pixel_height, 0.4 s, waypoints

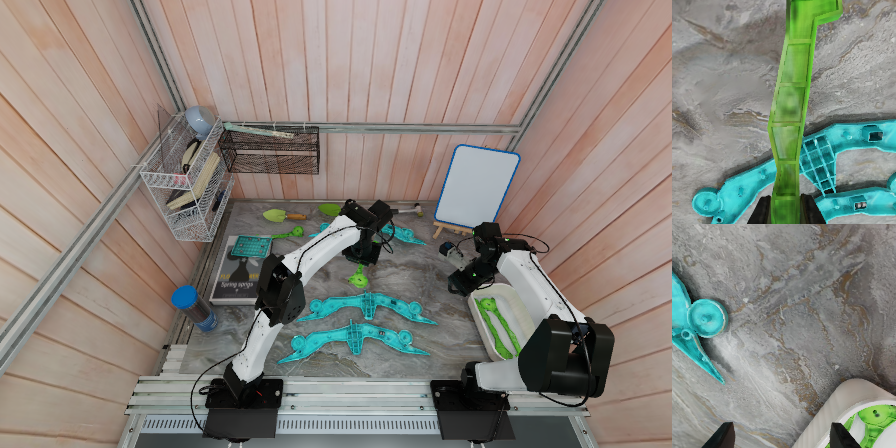R 376 742 394, -11 98 16, 82 0 57, 50. L 90 723 462, 12 98 14, 92 -6 -38, 16. Camera 886, 1 76 65, 100 -1 0

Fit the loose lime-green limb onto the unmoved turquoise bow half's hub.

R457285143 L343271211498465503484
